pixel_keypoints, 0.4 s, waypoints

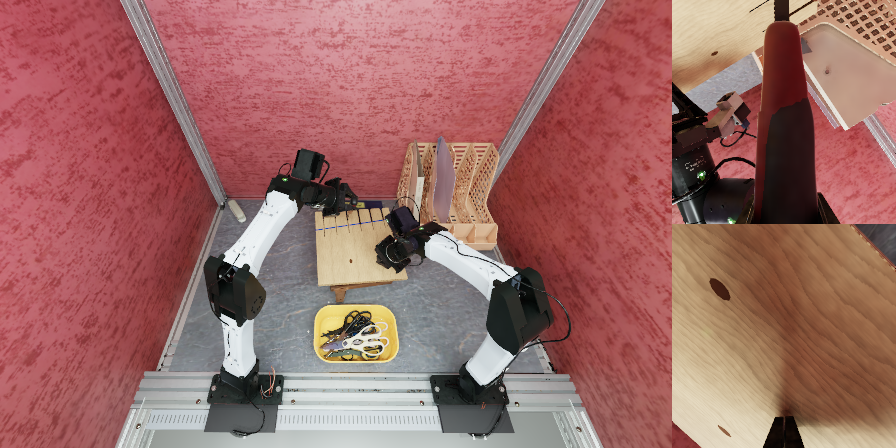R 140 119 872, -37 38 85, 61 79 -9, 0. L 54 -60 785, 80 14 58, 5 -98 17, 31. Camera 885, 0 -63 -77

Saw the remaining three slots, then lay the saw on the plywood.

R563540510541556508545563507 L483449441520457442519467448
